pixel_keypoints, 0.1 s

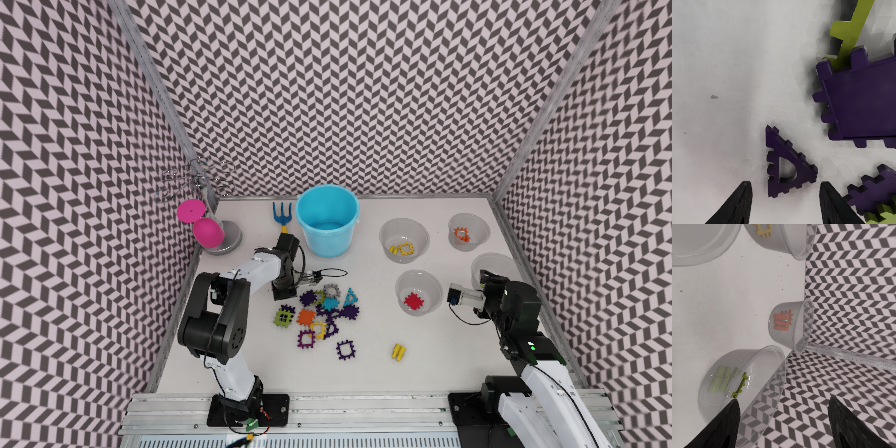R 400 161 809, 7 -38 92, 2 -92 -38, 63. L -159 208 947, -4 47 88, 19 87 -46, 49. Camera 892, -1 -63 -78

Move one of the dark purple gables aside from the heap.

R664630500642608502648566498 L446580440458616444445584447
